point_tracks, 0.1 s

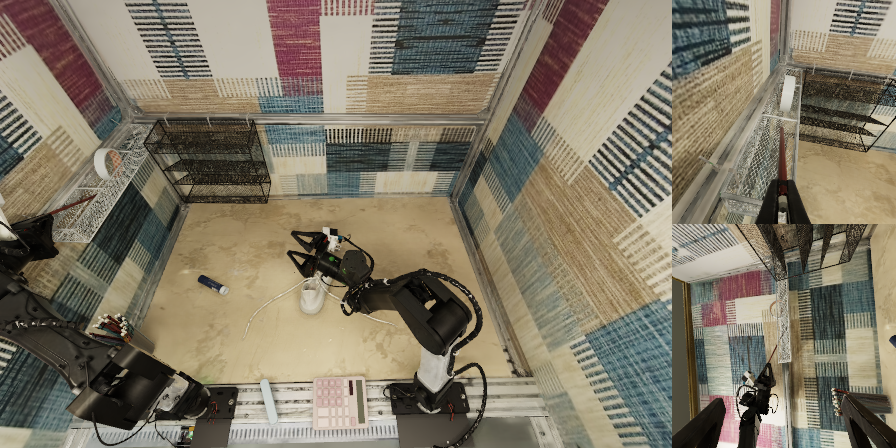R -116 58 780, -88 -46 13, -24 66 71, 85. L -599 -8 582, -16 -63 76, 98 -17 7, 6. Camera 884, -1 -63 -78
0: (332.0, 265.9, 0.764)
1: (296.4, 232.9, 0.743)
2: (291.4, 256.1, 0.818)
10: (1.0, 263.0, 0.491)
11: (51.1, 219.3, 0.583)
12: (37.6, 221.4, 0.581)

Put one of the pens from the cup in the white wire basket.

10: (16.2, 255.5, 0.520)
11: (59.8, 215.8, 0.613)
12: (48.2, 217.6, 0.611)
